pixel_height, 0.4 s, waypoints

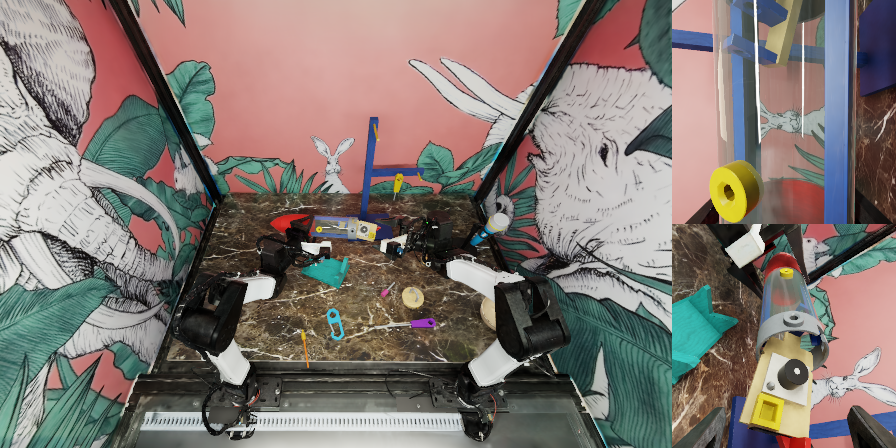R 129 682 502, -89 22 40, 6 -81 59, 80. L -79 701 547, 51 8 85, 6 99 -13, 71. Camera 886, 0 78 62, 100 0 0

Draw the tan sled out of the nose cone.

R378234203500501499501 L312227182499501500459
